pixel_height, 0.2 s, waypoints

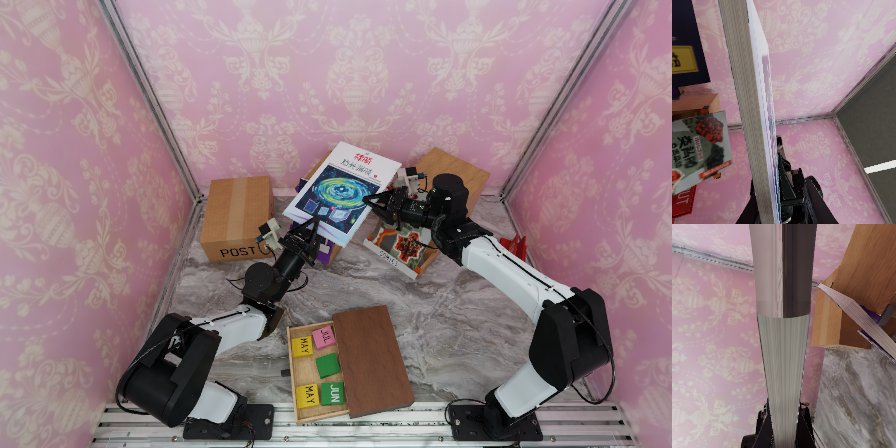R 76 559 529, -89 13 43, 21 96 16, 8. L -44 584 480, 54 -33 78, -22 -94 -25, 27. Camera 885, 0 77 63, 100 0 0

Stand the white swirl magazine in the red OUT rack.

R368200331506500500492 L317226292496500501502
